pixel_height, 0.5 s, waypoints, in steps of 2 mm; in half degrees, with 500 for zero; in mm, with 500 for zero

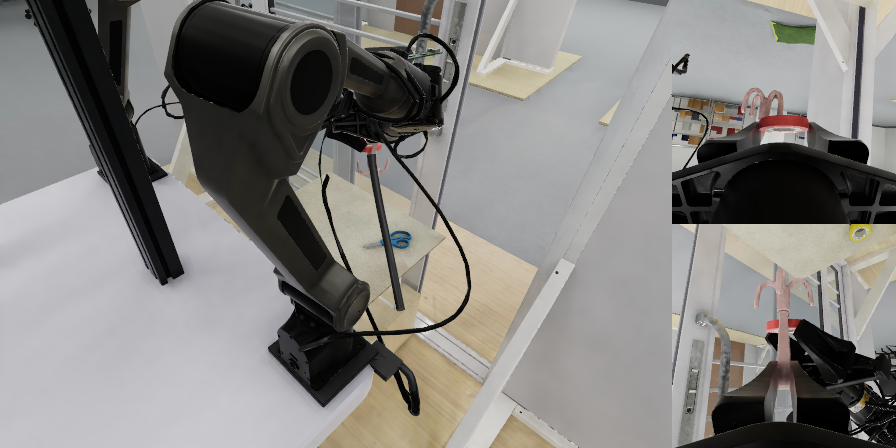R 73 332 617, -7 57 82, -100 0 -9, 10. L 61 385 679, 71 45 -54, 55 12 83, 49. Camera 1276, 1 66 75, 100 -1 0

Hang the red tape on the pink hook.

R378130472500500500490 L367148437492502497489
